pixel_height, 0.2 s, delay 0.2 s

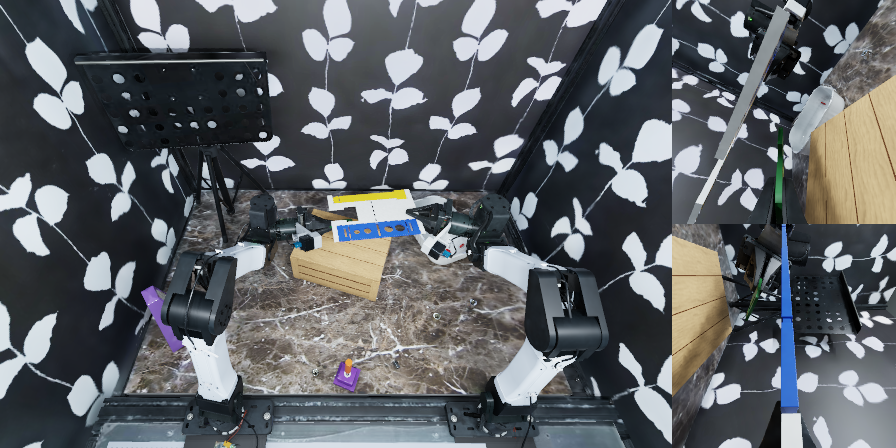R 196 610 530, -96 -1 29, 1 -100 1, 4. L -6 652 525, 99 4 15, 4 86 -50, 3. Camera 871, 1 78 63, 100 -1 0

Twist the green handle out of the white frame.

R411213261500500500496 L330226221503503499497
